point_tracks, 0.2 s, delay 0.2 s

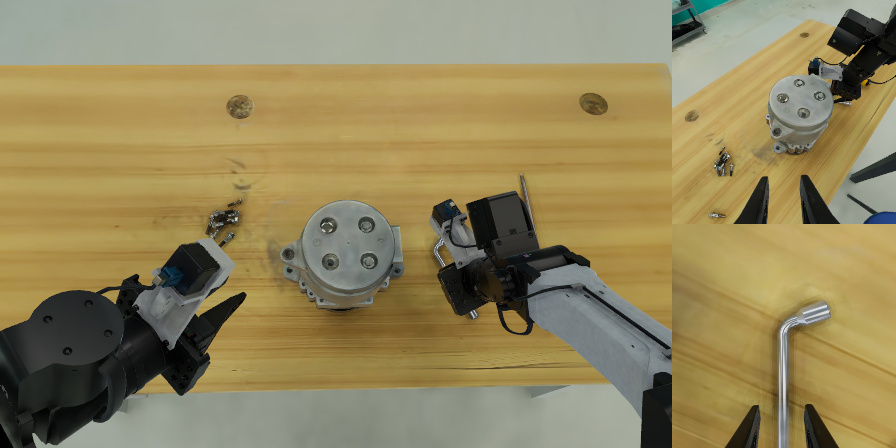R 184 84 802, -14 12 98, 90 -40 18, 33. L -110 69 530, 57 -36 74, 70 69 -20, 24. Camera 795, 0 -41 -91
0: (491.9, 278.0, 0.684)
1: (442.4, 286.9, 0.797)
2: (472.4, 272.1, 0.807)
10: (122.2, 359.1, 0.442)
11: (240.7, 308.8, 0.526)
12: (211.7, 277.3, 0.535)

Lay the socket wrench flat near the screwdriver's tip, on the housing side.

0: (488.5, 279.7, 0.697)
1: (440.6, 288.1, 0.810)
2: (469.7, 274.0, 0.820)
10: (122.9, 358.3, 0.443)
11: (241.1, 308.3, 0.527)
12: (212.5, 277.0, 0.535)
